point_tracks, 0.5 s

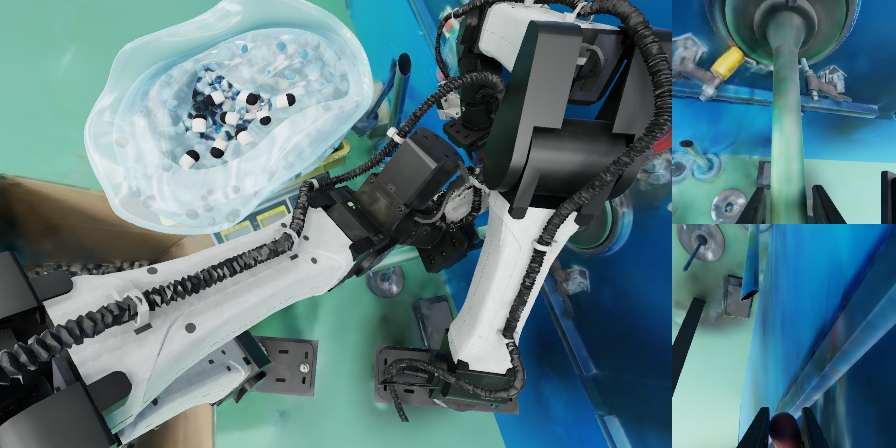R 267 -127 614, 33 53 78, 86 -51 -2, 20. L 189 14 456, 83 14 55, 23 80 -55, 27. Camera 1071, -4 -32 -95
0: (479.4, 103.5, 0.520)
1: (469.6, 161.5, 0.614)
2: (487.9, 150.6, 0.613)
10: (411.7, 222.1, 0.390)
11: (480.3, 248.5, 0.443)
12: (464.8, 220.6, 0.469)

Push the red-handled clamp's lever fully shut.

0: (483.1, 100.8, 0.511)
1: (468.1, 162.9, 0.604)
2: (490.3, 144.7, 0.610)
10: (402.2, 216.1, 0.379)
11: (476.8, 257.0, 0.425)
12: (452.2, 211.2, 0.468)
